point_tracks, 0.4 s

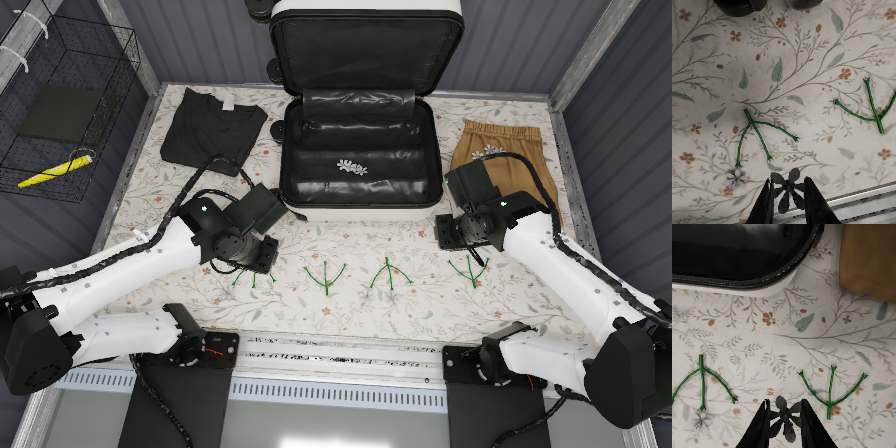R 233 22 830, -4 13 99, 99 -10 5, 21. L -151 65 810, 10 23 97, 95 27 -16, 22. Camera 862, 0 -47 -88
0: (471.6, 227.7, 0.712)
1: (440.0, 235.8, 0.829)
2: (459.8, 233.8, 0.832)
10: (241.2, 246.2, 0.694)
11: (270.3, 259.8, 0.807)
12: (251.0, 253.8, 0.814)

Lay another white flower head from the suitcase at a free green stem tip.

0: (458.5, 261.4, 0.723)
1: (424.3, 265.0, 0.838)
2: (440.8, 259.0, 0.844)
10: (234.7, 274.4, 0.717)
11: (261.8, 278.9, 0.833)
12: (244.0, 275.1, 0.837)
